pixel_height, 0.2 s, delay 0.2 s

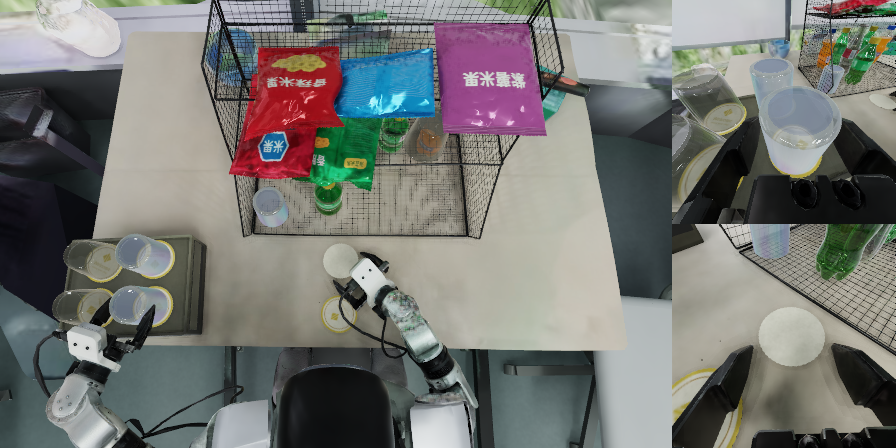R 25 830 121, -58 58 57, 71 1 71, 81. L -371 689 37, 24 33 91, 97 -1 -26, 67. Camera 843, -1 96 26, 100 1 0

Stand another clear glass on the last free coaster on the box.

R346265005500500500501 L136306148501501499515
